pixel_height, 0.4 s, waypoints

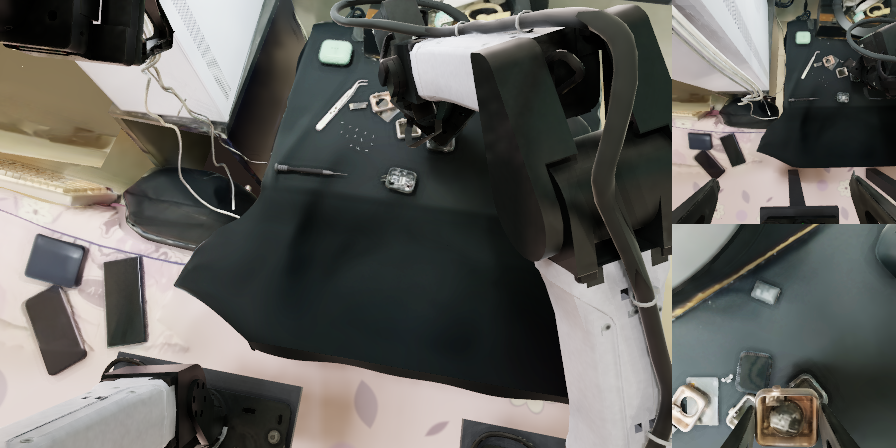R 101 627 396, 28 90 34, 69 6 -72, 43. L -195 255 249, 9 89 44, 98 0 -20, 92. Camera 681, -8 94 34, 100 9 0

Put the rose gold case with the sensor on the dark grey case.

R441133027494499499495 L099028426
